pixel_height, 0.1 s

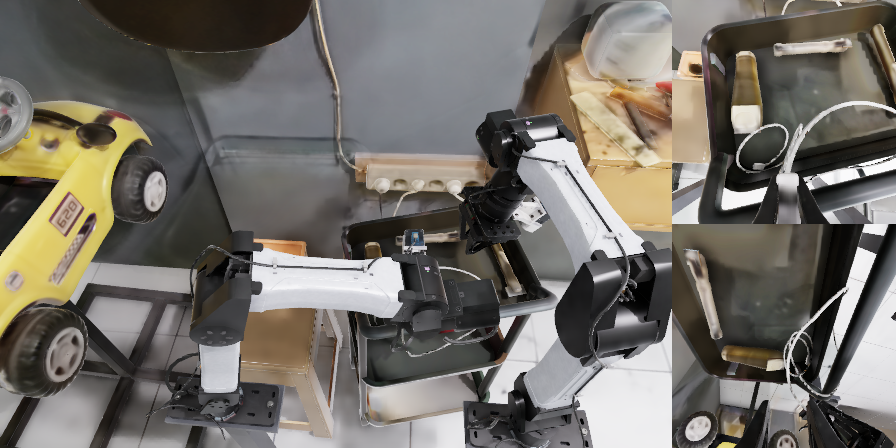R 190 683 480, -26 96 -1, 19 4 -98, 29. L 88 733 409, 3 78 63, 100 -1 -4, 12. Camera 887, -5 79 61, 100 6 0

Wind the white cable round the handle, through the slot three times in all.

R465237209496506501501 L409289158507498503488
